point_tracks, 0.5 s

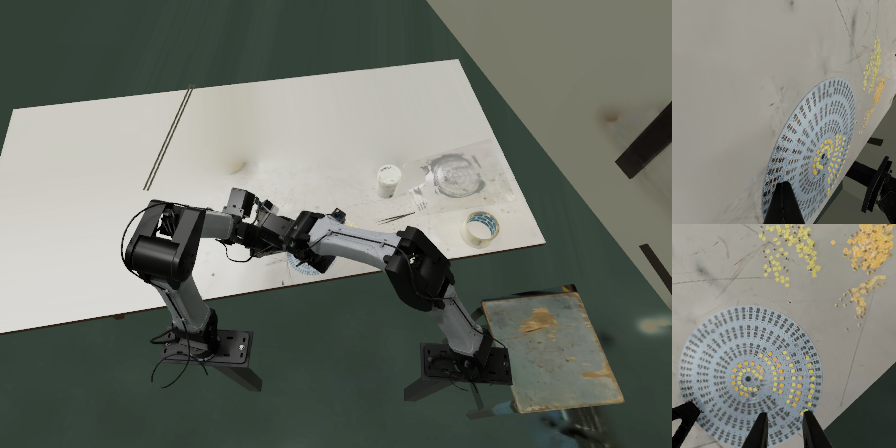R -40 76 1027, 15 15 98, 80 56 -21, 24. L -130 63 1087, 70 28 66, 71 -35 -61, 0. Camera 1000, 2 -48 -88
0: (310.7, 249.4, 0.910)
1: (313.6, 248.6, 1.032)
2: (327.4, 258.5, 1.022)
10: (251.1, 235.8, 1.009)
11: (290.6, 245.9, 1.081)
12: (285.9, 248.2, 1.093)

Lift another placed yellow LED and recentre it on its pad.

0: (304.9, 253.6, 0.915)
1: (315.5, 255.6, 1.035)
2: (326.6, 268.0, 1.018)
10: (251.0, 235.8, 1.009)
11: (290.5, 245.9, 1.081)
12: (285.8, 248.2, 1.093)
